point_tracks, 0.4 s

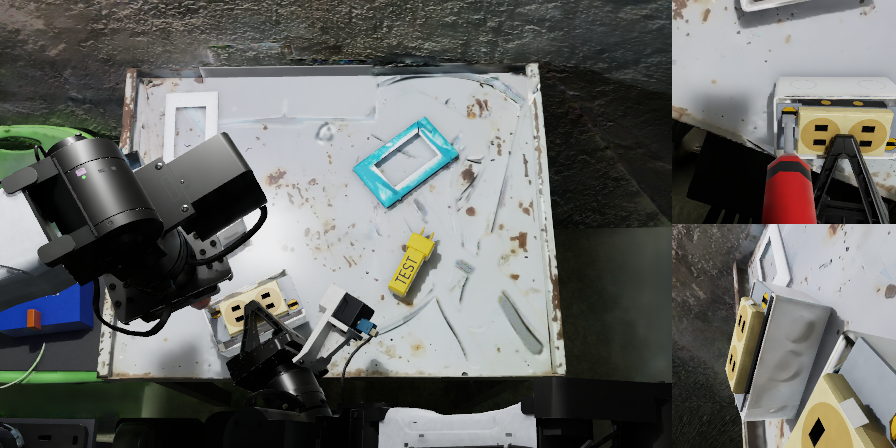R -91 97 799, -42 -70 58, 45 40 80, 0. L -143 63 700, 4 31 95, 92 -39 9, 22. Camera 1504, -3 -31 -95
0: (296.1, 403.2, 0.729)
1: (249.1, 309.2, 0.791)
2: (258.9, 314.7, 0.807)
10: (153.7, 255.5, 0.586)
11: (208.5, 280.0, 0.702)
12: (168.2, 297.2, 0.698)

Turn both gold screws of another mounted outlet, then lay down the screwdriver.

0: (298.2, 403.5, 0.733)
1: (251.4, 311.1, 0.797)
2: (261.4, 316.6, 0.813)
10: (161.9, 259.6, 0.598)
11: (208.6, 285.7, 0.713)
12: (179.8, 298.1, 0.710)
